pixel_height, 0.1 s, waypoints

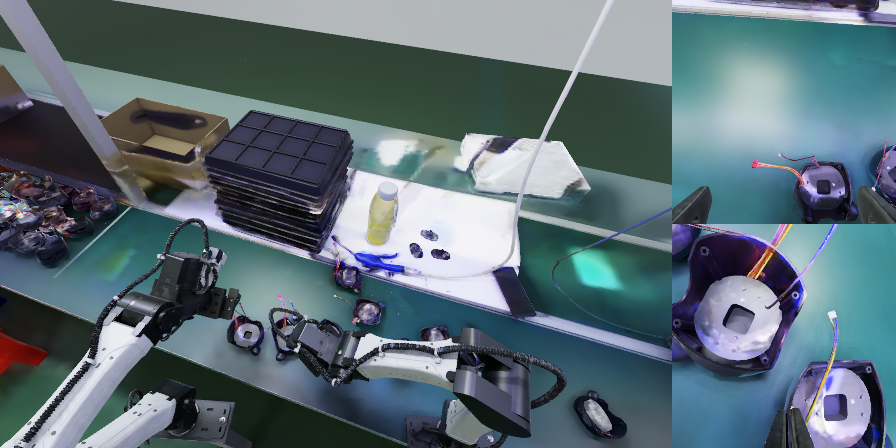R -29 800 275, -27 84 47, 69 -17 70, 4. L -264 685 353, 13 81 57, 97 0 -23, 94. Camera 844, 2 76 65, 100 -3 0

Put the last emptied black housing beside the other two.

R316343041502502499496 L219294158501500500501
